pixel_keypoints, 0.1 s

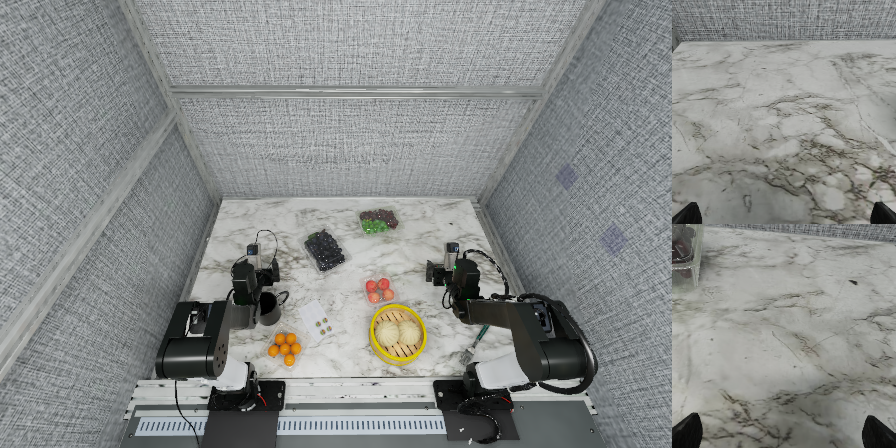R 360 132 941, 3 -39 92, 100 -4 -5, 89. L -252 127 929, -4 -48 88, 100 -1 3, 91. Camera 889, 0 -63 -77

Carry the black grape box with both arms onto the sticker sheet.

R614579479583553477611546486 L415578491445547485413539496
